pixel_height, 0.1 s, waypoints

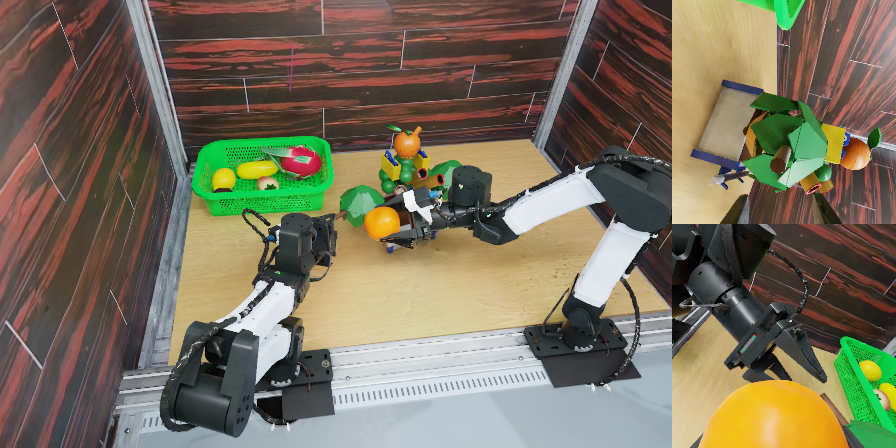R 96 634 677, -99 10 -8, -11 -37 92, 65. L -9 678 719, 40 22 89, -7 -96 27, 41. Camera 835, 0 68 73, 100 0 0

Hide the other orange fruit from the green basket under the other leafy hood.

R363202241475520504488 L331225155498497494499
